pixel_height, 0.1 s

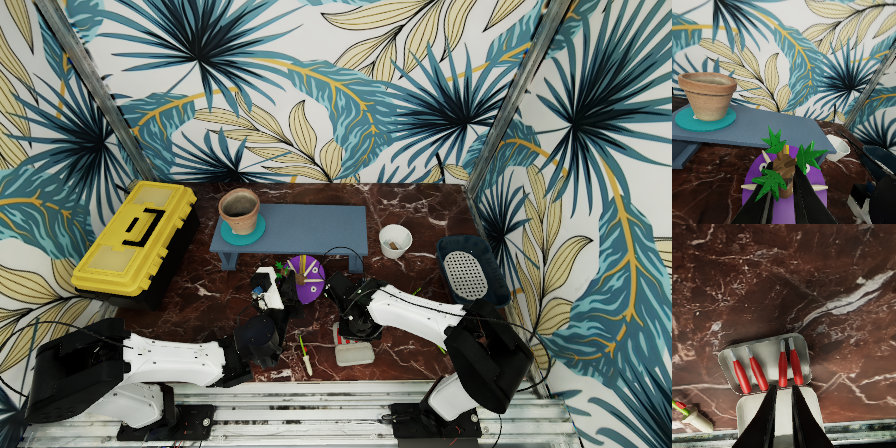R 76 841 308, 1 99 11, 99 0 -10, 16. L -97 666 377, 15 2 99, 95 -26 -14, 16. Camera 882, 2 78 62, 100 -2 0

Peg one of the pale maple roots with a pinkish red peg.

R357335030500500500499 L287276216500500500484
